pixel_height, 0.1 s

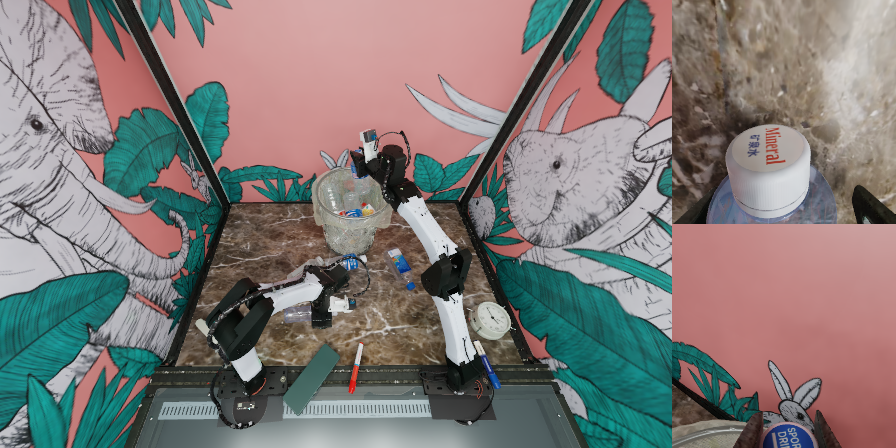R 72 497 721, -50 4 86, 86 -6 50, 30. L -47 867 297, -2 100 -2, 8 -2 -100, 80. Camera 890, 0 78 63, 100 0 0

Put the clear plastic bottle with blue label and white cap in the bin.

R356154387502497496494 L321315020499501501500
